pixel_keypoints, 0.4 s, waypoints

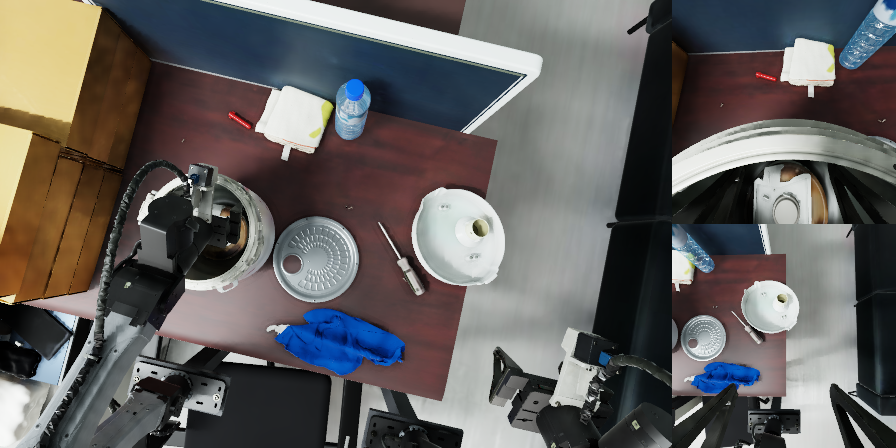R 276 197 524, 8 -41 91, 97 23 1, 93. L -220 -46 697, 16 -58 79, 96 27 0, 85. Camera 836, 1 -5 -100

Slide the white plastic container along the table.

L350513478409460472355436472
